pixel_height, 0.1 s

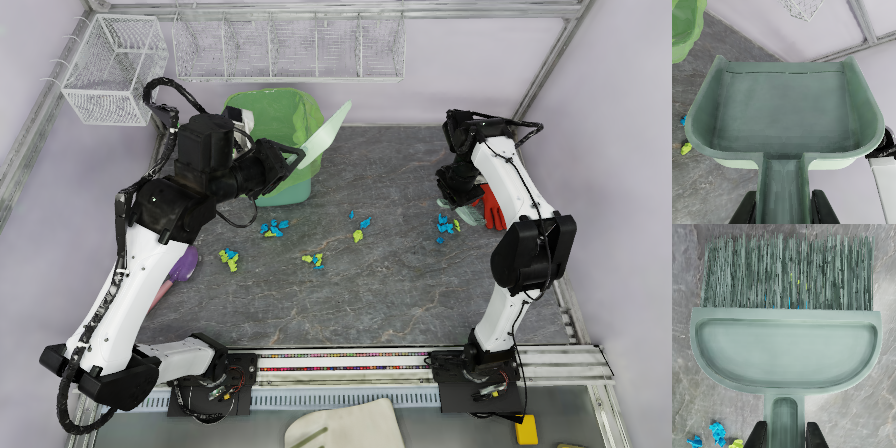R 289 778 486, 6 100 2, 44 -1 -90, 22. L -70 532 417, 64 45 62, 58 -81 -1, 26. Camera 935, 1 88 48, 100 -1 0

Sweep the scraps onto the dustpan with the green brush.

R451202157500500500478 L309168390517510509474
